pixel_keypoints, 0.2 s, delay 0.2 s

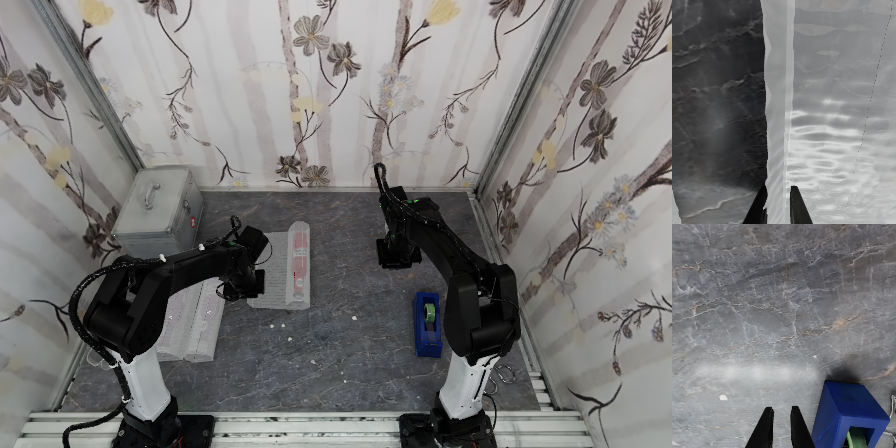R 147 109 896, -2 54 84, 100 -4 5, 14. L -234 194 958, 0 53 85, 100 -5 4, 16. Camera 883, 1 -63 -77

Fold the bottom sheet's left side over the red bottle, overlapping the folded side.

R565528500551563500561562500 L408582507419610504412610504
